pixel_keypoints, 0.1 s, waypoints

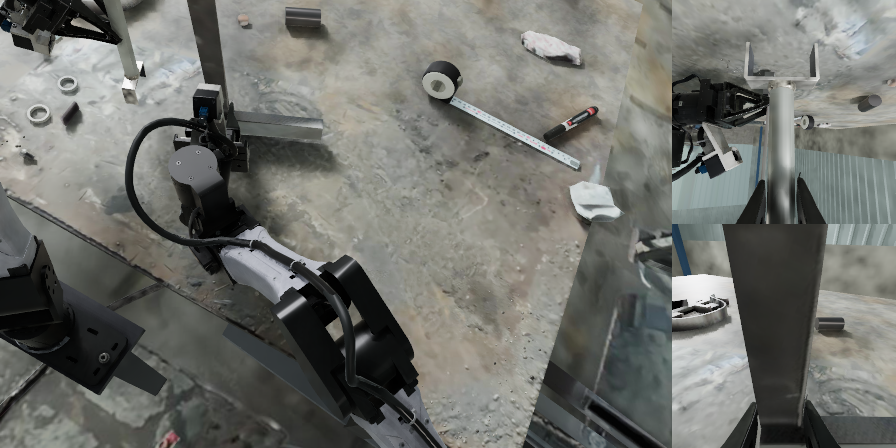R -177 -172 763, 2 -88 48, 99 7 9, 30. L -298 -258 670, 67 34 66, 2 -90 44, 20. Camera 716, 15 -39 -91

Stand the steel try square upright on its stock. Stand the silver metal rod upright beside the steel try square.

R372426492377325492390327489 L178128490278199486276215500
